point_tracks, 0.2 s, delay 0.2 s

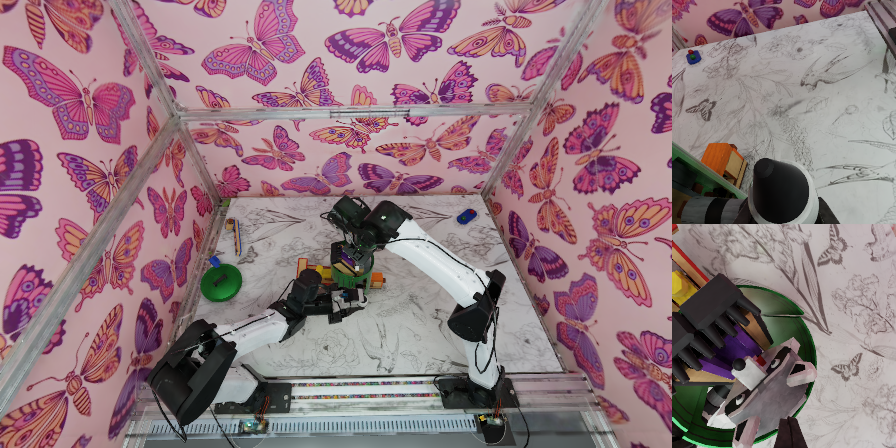R 70 63 777, -1 21 98, 64 -75 16, 0. L 67 224 796, 92 7 39, 11 90 -42, 31. Camera 888, -1 -62 -78
0: (366.1, 240.3, 0.660)
1: (358.9, 249.4, 0.776)
2: (363.4, 244.0, 0.779)
10: (320.0, 304.1, 0.749)
11: (360.7, 311.6, 0.786)
12: (358.1, 293.4, 0.807)

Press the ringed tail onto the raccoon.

0: (365.8, 239.3, 0.660)
1: (358.9, 246.7, 0.778)
2: (363.4, 241.3, 0.780)
10: (320.0, 304.2, 0.749)
11: (359.9, 305.9, 0.792)
12: (358.8, 298.8, 0.801)
